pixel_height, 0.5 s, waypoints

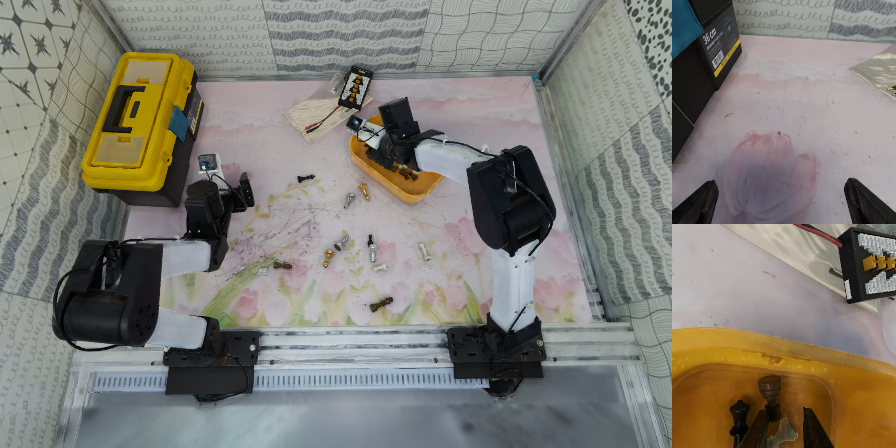R 94 808 538, -26 78 57, 49 -40 77, 22. L -274 762 410, -9 44 89, 100 0 10, 84. Camera 838, -1 93 36, 100 2 0

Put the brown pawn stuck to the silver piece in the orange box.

R378136052504503501499 L226180076
